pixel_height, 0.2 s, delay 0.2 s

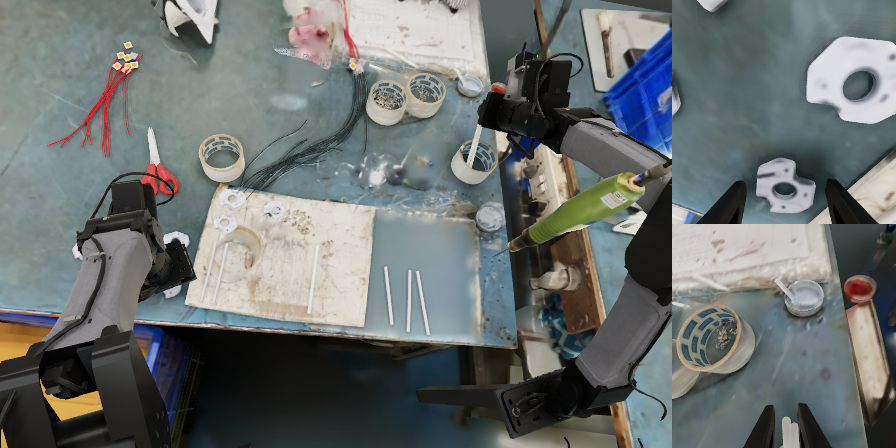R 404 652 556, -7 71 70, 98 16 -7, 18. L -217 740 185, -5 100 3, 90 3 44, 59. Camera 755, 11 92 39, 99 -12 0

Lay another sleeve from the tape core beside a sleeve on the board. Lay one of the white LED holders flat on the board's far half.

R481112099500498500499 L162274030510500502490
